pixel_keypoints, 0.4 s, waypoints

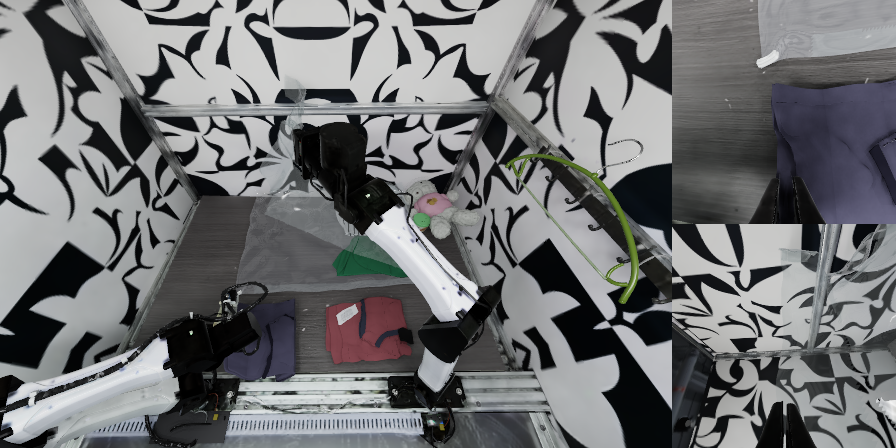R -83 -196 531, -52 -68 52, -8 65 76, 1. L -291 295 679, -18 15 97, 98 7 17, 9. Camera 801, 0 -63 -78

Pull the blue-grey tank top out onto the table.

R490412500463363504463372495 L377680566391653553383653554
